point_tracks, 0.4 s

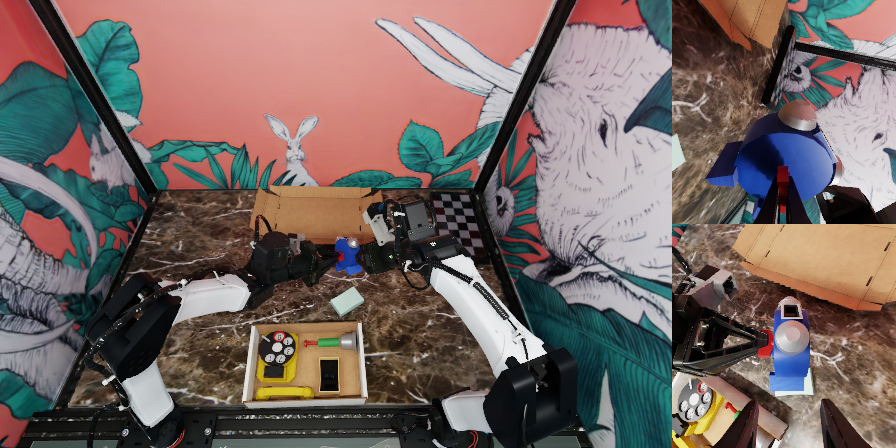R 72 75 798, -48 12 87, 85 -19 49, 42. L -1 81 855, 84 -17 52, 16 -83 -53, 7. Camera 870, 0 -64 -77
0: (399.6, 253.7, 0.693)
1: (356.0, 259.0, 0.782)
2: (377.2, 252.9, 0.813)
10: (292.6, 267.6, 0.793)
11: (336.5, 252.0, 0.848)
12: (334.8, 260.3, 0.862)

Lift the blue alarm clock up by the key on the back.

0: (399.6, 253.8, 0.694)
1: (355.9, 259.1, 0.783)
2: (377.3, 253.0, 0.813)
10: (292.4, 267.3, 0.789)
11: (336.6, 252.3, 0.844)
12: (335.4, 258.5, 0.855)
